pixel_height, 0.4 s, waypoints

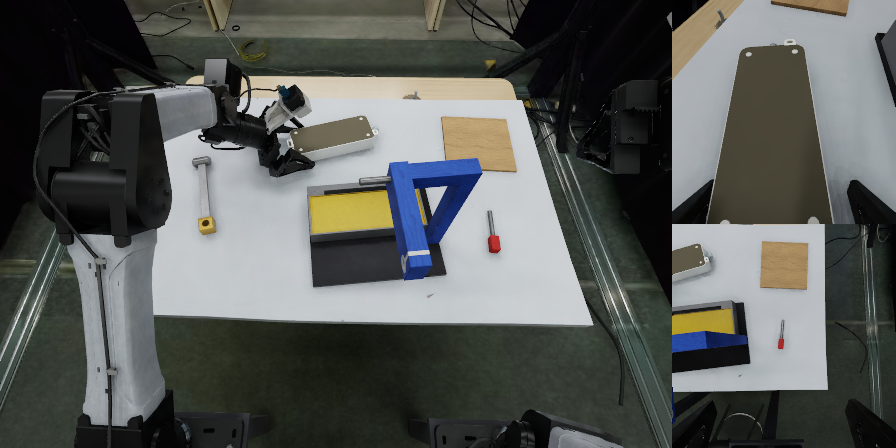R 282 256 211, 0 89 46, 100 1 -3, 95. L -70 551 464, 80 58 18, 23 -1 -97, 95. Camera 574, -1 89 46, 100 1 0

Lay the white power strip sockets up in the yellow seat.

L322136031497498517500
